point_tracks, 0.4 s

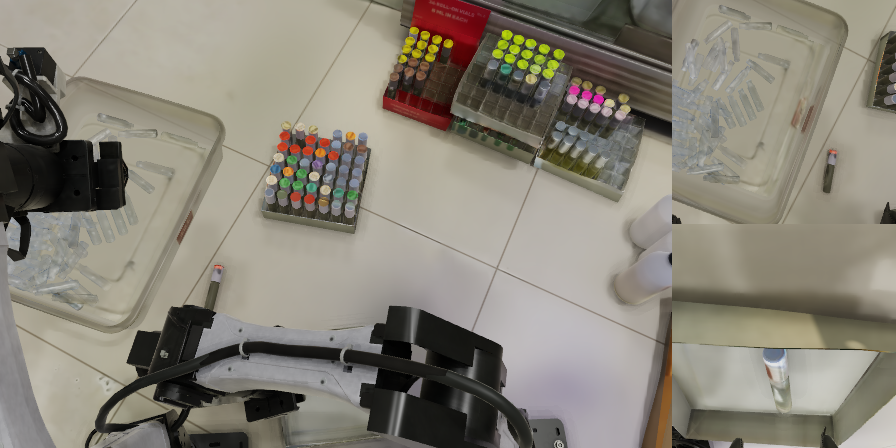R -52 202 754, 37 29 88, -22 -90 38, 33. L -274 -51 603, -1 -11 99, 100 -3 1, 92. Camera 845, 0 -39 -92
0: (251.2, 372.0, 0.648)
1: (300.6, 397.9, 0.744)
2: (292.8, 357.8, 0.764)
10: (12.7, 178.7, 0.484)
11: (128.6, 173.5, 0.603)
12: (21.7, 176.6, 0.602)

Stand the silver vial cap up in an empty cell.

0: (256.6, 381.2, 0.675)
1: (305.4, 403.5, 0.771)
2: (296.9, 365.7, 0.791)
